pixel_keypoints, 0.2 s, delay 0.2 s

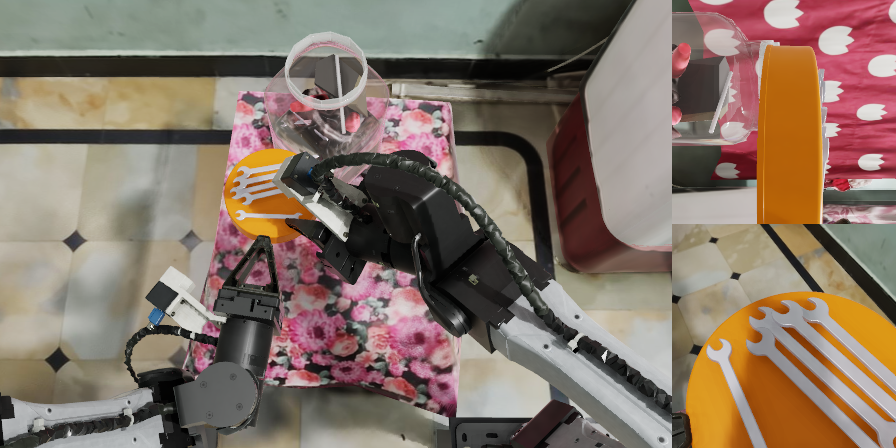R -38 -11 671, -74 -20 64, 47 -84 28, 26. L -83 29 689, 15 -93 34, 1 -34 -94, 19. Camera 919, -1 -32 -95

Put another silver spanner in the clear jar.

R548523517454515515476460516 L407694500427533514429541487
